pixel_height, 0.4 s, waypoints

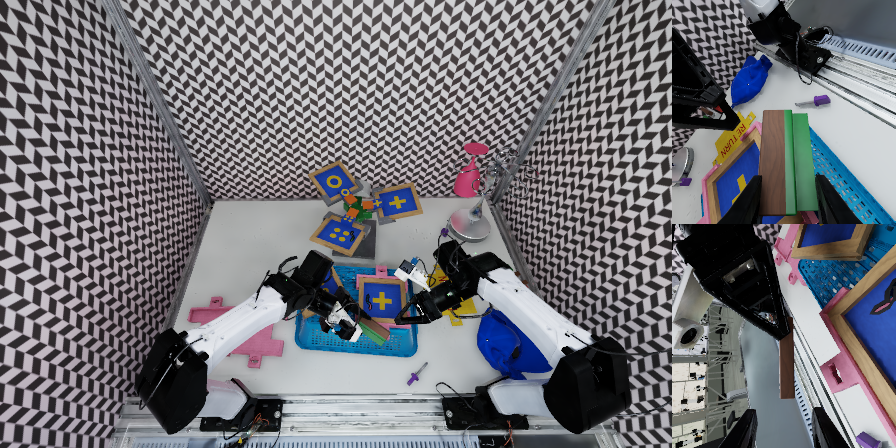R 145 700 275, -84 47 -28, 31 83 47, 39. L 54 726 274, 83 51 -24, -53 55 -65, 39. Camera 905, -1 78 63, 100 1 0

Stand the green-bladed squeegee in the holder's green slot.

R385331177501501501501 L362323179500500500461
